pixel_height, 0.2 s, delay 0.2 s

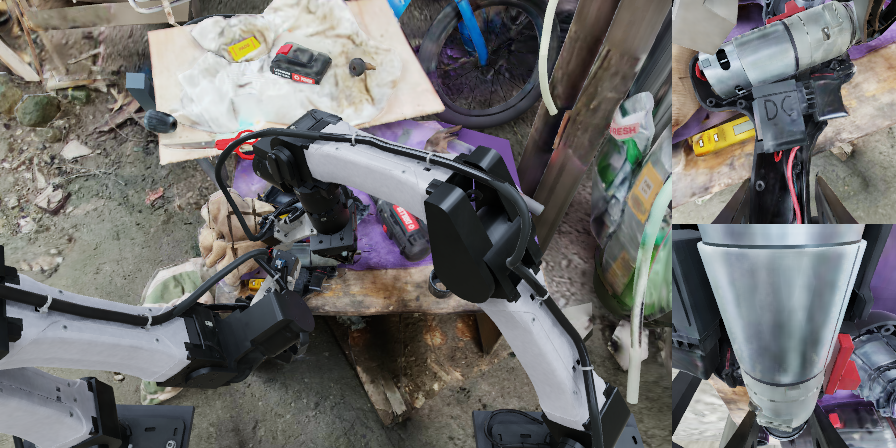R 15 677 411, 25 97 0, -3 0 100, 34. L -83 701 311, 22 73 64, 93 3 -36, 43. Camera 730, 0 83 56, 100 0 0

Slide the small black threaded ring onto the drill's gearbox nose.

R346251048499499499466 L285313030501501499457
